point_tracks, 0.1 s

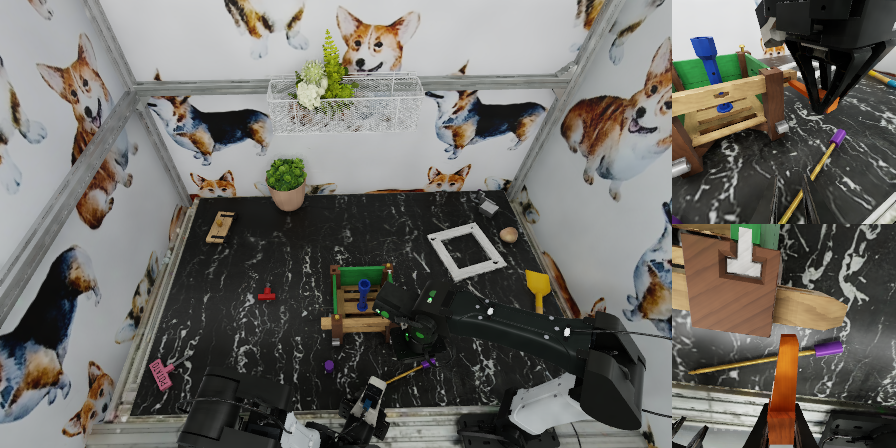R 168 291 777, 1 62 78, 99 -14 10, 15. L 92 348 754, 46 -56 69, 88 36 -30, 18. Camera 891, -1 -64 -76
0: (420.9, 333.4, 0.684)
1: (403.4, 354.9, 0.776)
2: (418.6, 352.2, 0.779)
10: (354.8, 438.2, 0.671)
11: (386.3, 388.3, 0.748)
12: (370.2, 379.6, 0.760)

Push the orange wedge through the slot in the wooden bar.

0: (419.9, 331.5, 0.687)
1: (405.6, 352.3, 0.780)
2: (414.1, 350.7, 0.782)
